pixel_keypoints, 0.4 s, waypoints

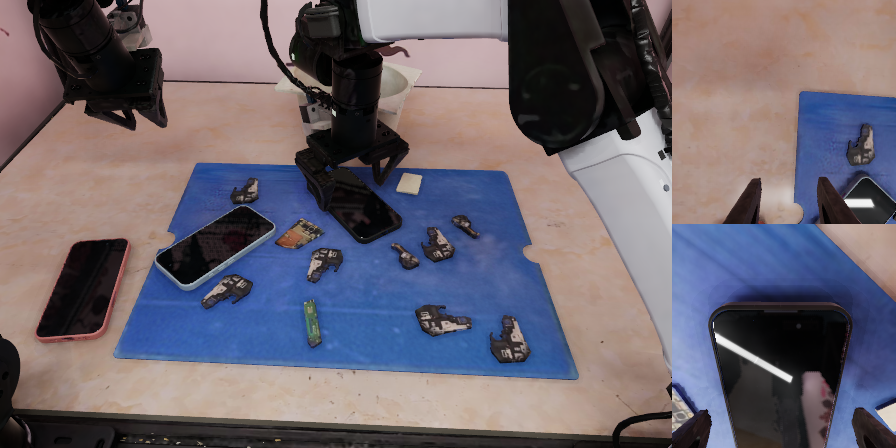R 21 -49 663, -1 72 70, 83 -38 40, 92. L -252 -138 619, 5 40 91, 100 -6 -3, 35. Camera 445, 0 -74 -68

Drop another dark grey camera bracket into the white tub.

R518301457481447453549404461 L263243500332342500287346500
